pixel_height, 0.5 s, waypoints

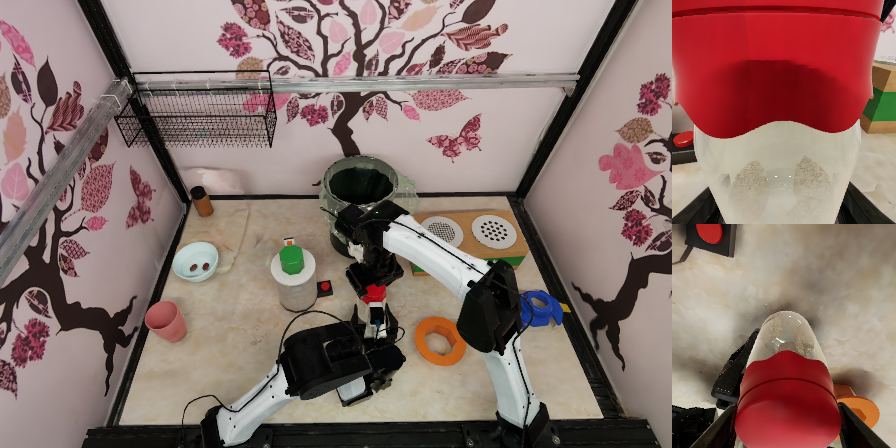R 83 762 442, 2 100 -2, 89 -1 46, 67. L 83 857 437, -2 5 100, 100 0 2, 74. Camera 905, -1 76 65, 100 1 0

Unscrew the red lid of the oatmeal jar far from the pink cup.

R373285157501478501459 L370310039499500502459
